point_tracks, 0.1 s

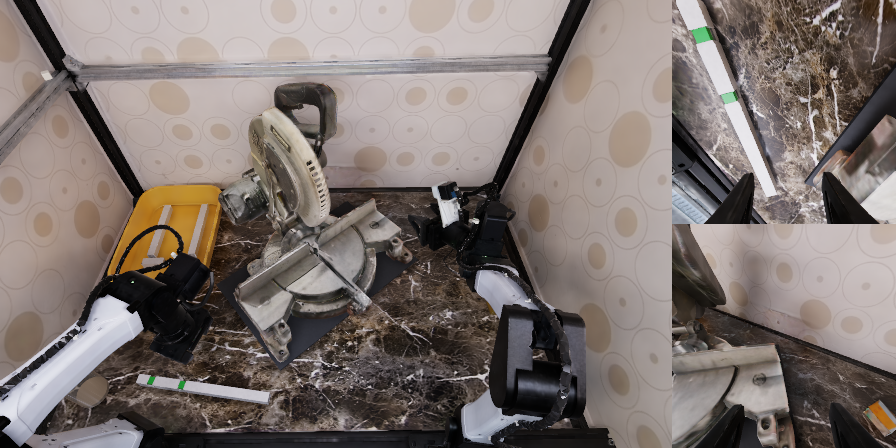R 207 -24 883, -50 -46 74, 86 -39 33, 61. L -290 245 773, 1 57 82, 36 -77 53, 51. Camera 882, -1 -64 -77
0: (462.2, 238.5, 0.795)
1: (410.5, 220.3, 0.870)
2: (437.6, 207.0, 0.897)
10: (173.3, 322.9, 0.674)
11: (204.0, 327.7, 0.792)
12: (184.7, 360.1, 0.754)

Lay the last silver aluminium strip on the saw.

0: (462.1, 238.7, 0.795)
1: (410.2, 220.5, 0.870)
2: (437.6, 207.1, 0.897)
10: (172.0, 333.0, 0.662)
11: (200.1, 339.9, 0.778)
12: (183.4, 374.0, 0.735)
